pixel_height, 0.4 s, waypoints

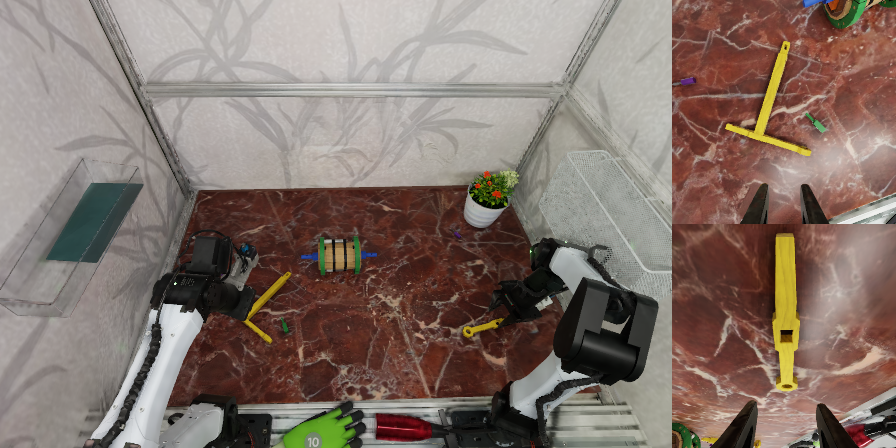R 414 822 366, -33 94 -9, 26 0 -97, 41. L -200 704 354, 15 90 40, 94 -1 -34, 22. Camera 885, 0 78 63, 100 -1 0

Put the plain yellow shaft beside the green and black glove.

R489323029500499500501 L251293156488509507523
